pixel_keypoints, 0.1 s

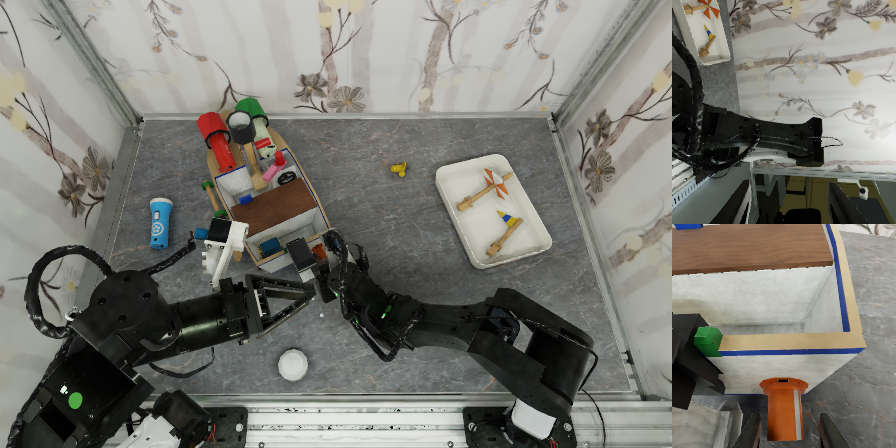R -21 73 856, -44 -45 77, 88 -39 27, 37. L -43 90 493, 94 -20 28, 20 -34 -92, 54. Camera 858, 0 -45 -89

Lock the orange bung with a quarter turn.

R517599498476560497503541499 L364649500469601496462618504
